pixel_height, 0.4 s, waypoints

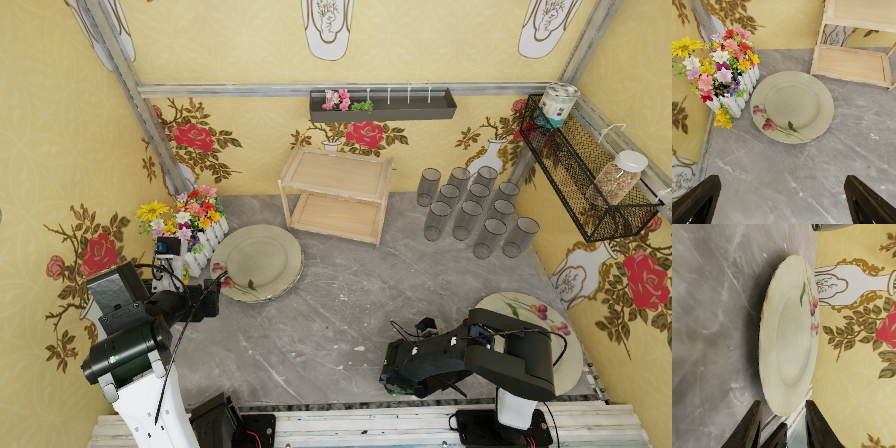R 308 817 268, 79 43 43, 44 -89 8, 32. L -281 567 323, 2 61 79, 100 -1 -2, 90. Camera 887, -1 77 64, 100 1 0

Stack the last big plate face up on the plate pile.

R471356069499500499499 L193284320500500500501
